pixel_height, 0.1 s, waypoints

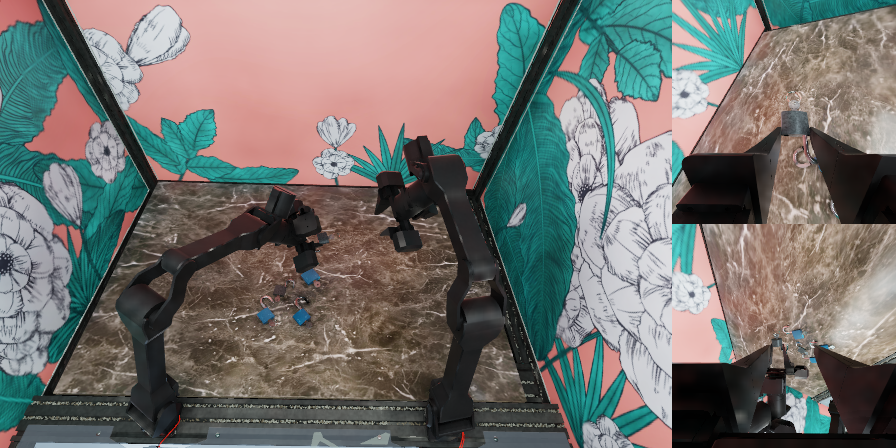R 120 625 521, -41 88 22, 20 33 -92, 51. L -37 748 565, 62 68 38, 26 28 -92, 29. Camera 876, 2 77 64, 100 -2 0

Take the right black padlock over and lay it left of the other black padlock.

R381223251500500500499 L308241123497492498471
